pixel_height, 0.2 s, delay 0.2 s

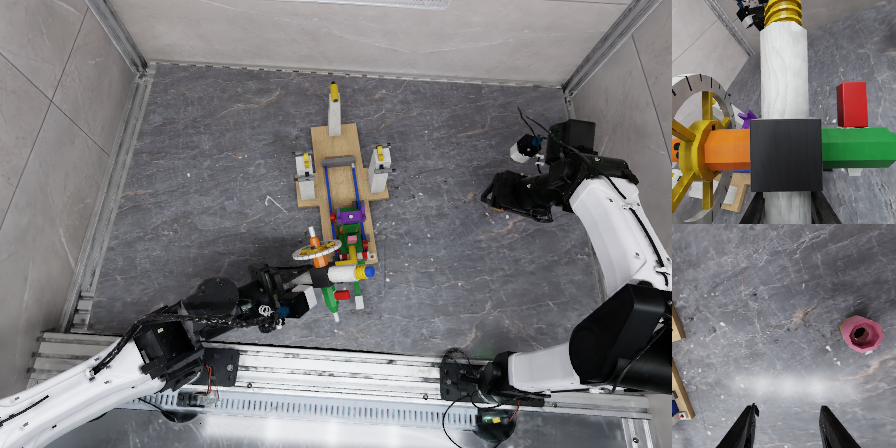R 341 712 315, -21 94 27, 95 26 -15, 45. L -40 661 143, 82 34 46, 27 48 -83, 26. Camera 829, 1 94 34, 100 -1 0

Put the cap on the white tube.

R507197096482525488501 L308276168500500500486
